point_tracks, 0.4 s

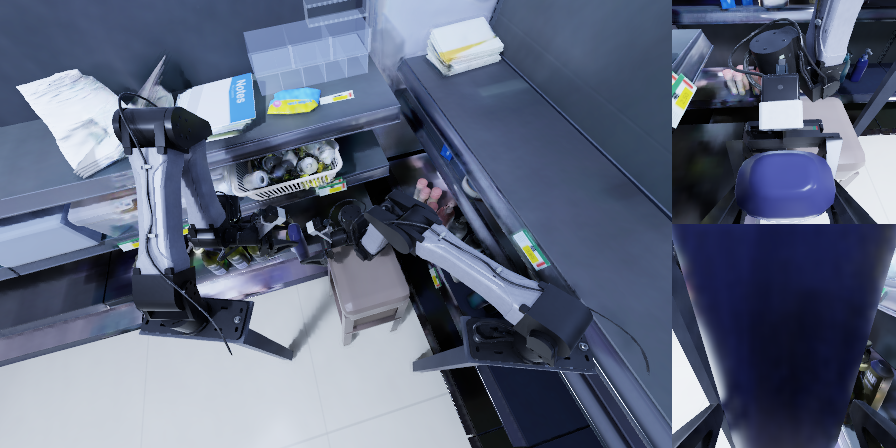R -105 72 836, -96 27 0, -23 -82 52, 92. L -122 30 759, 91 1 42, 22 83 -51, 54. Camera 1078, -5 -50 -87
0: (339.6, 237.1, 0.836)
1: (304.8, 264.1, 0.807)
2: (298.7, 232.1, 0.865)
10: (246.6, 235.1, 0.709)
11: (293.8, 246.6, 0.740)
12: (290.0, 223.7, 0.778)

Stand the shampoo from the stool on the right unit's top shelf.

0: (339.4, 236.6, 0.835)
1: (303.3, 257.2, 0.817)
2: (299.6, 237.1, 0.852)
10: (246.7, 235.4, 0.710)
11: (292.7, 240.5, 0.752)
12: (291.0, 230.2, 0.769)
